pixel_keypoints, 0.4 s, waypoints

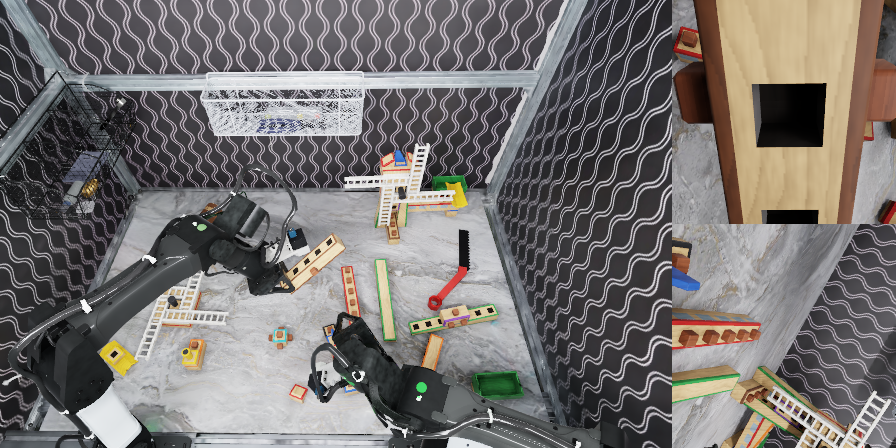R 29 210 761, -27 -34 90, -49 -76 -43, 62. L -104 124 808, 59 47 66, 32 62 -72, 32. Camera 914, -1 -62 -79

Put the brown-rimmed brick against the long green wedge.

R536715500525675502504634498 L434570541468626528468616502
